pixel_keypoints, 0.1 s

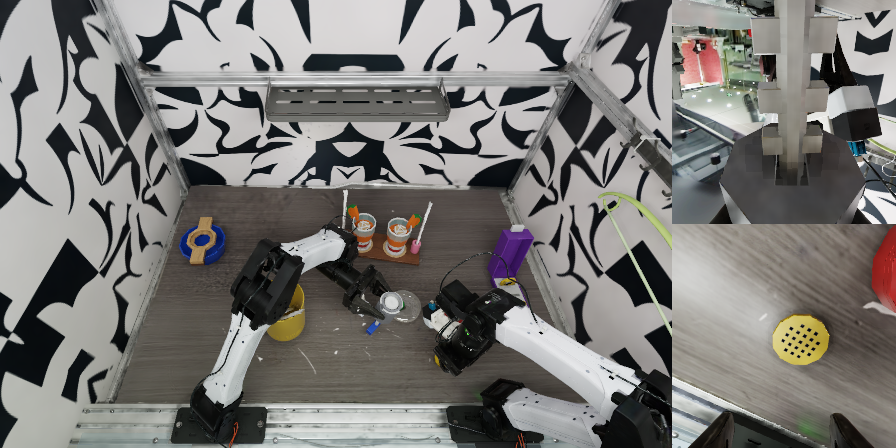R 271 314 802, -3 66 75, 84 -39 38, 55. L 116 188 792, 77 53 -34, 63 -59 50, 48. Camera 883, 1 -64 -77

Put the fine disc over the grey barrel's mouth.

R627655521598700523624673522 L510577500554617487547629514
